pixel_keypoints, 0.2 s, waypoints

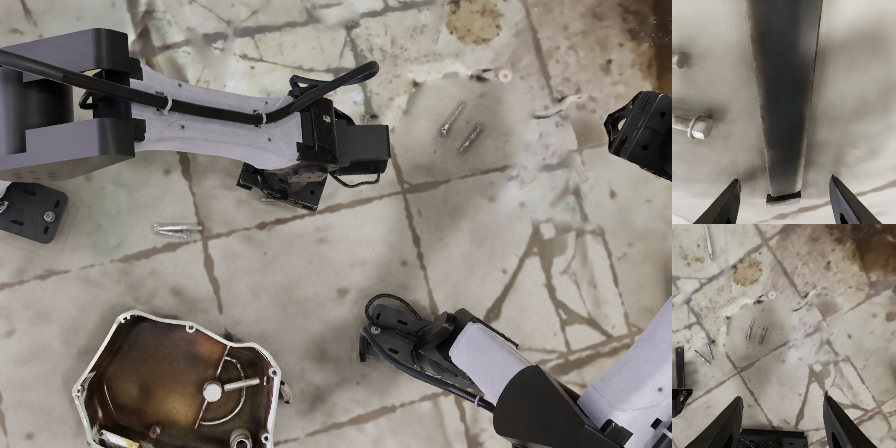R 309 -95 651, -6 -30 95, 93 34 16, 53. L -80 -50 870, -20 17 96, 94 31 14, 60. Camera 874, 18 -10 -98

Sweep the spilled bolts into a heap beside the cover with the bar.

R812401532722355530779390528 L455407480481462486403423480
